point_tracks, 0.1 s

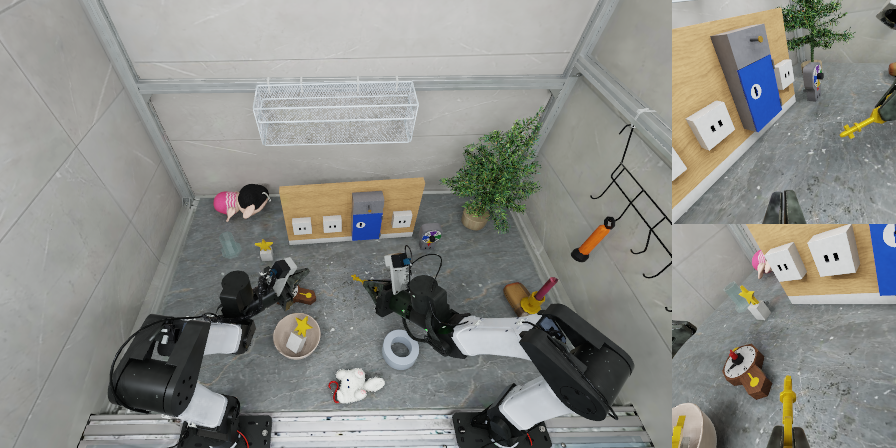R 82 154 857, -69 -29 66, 71 -11 70, 4. L -79 123 852, 79 -41 46, 59 71 -38, 4. Camera 879, -1 -65 -76
0: (407.9, 306.0, 0.778)
1: (365.4, 285.8, 0.849)
2: (371.4, 283.5, 0.865)
10: (262.5, 297.1, 0.797)
11: (307.4, 276.4, 0.847)
12: (302.1, 269.0, 0.856)

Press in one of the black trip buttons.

0: (393.6, 299.5, 0.799)
1: (366.2, 267.5, 0.883)
2: (372.8, 266.1, 0.891)
10: (258.4, 291.8, 0.803)
11: (297.7, 267.7, 0.873)
12: (292.3, 263.4, 0.882)
